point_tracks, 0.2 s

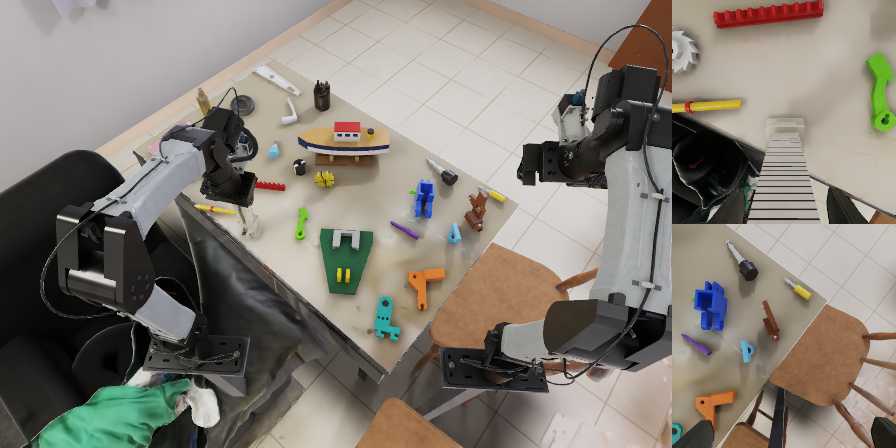R 379 -89 702, 3 8 100, 100 5 -4, 92. L -215 -57 878, 6 30 95, 97 21 -13, 49. Camera 857, -1 -53 -85
0: (588.6, 157.1, 0.582)
1: (515.9, 172.8, 0.704)
2: (579.7, 175.5, 0.699)
10: (221.9, 176.3, 0.763)
11: (254.6, 201.8, 0.873)
12: (225.8, 195.7, 0.882)

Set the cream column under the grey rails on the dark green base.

10: (221.5, 176.3, 0.763)
11: (245.4, 199.9, 0.876)
12: (233.9, 197.5, 0.879)
